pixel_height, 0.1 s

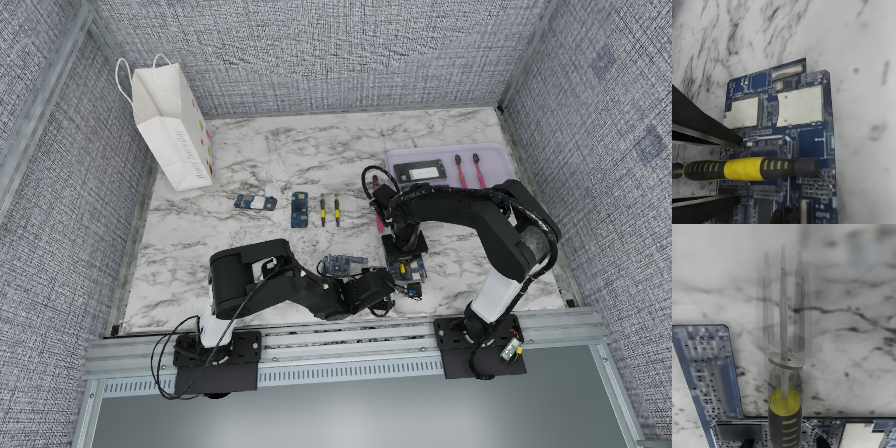R 153 884 369, 3 99 -14, 99 -1 17, 26. L 131 885 320, 62 61 49, 13 53 -83, 0. Camera 902, -2 88 48, 100 2 0

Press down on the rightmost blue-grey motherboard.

R403257047500500500501 L393280013499501502500
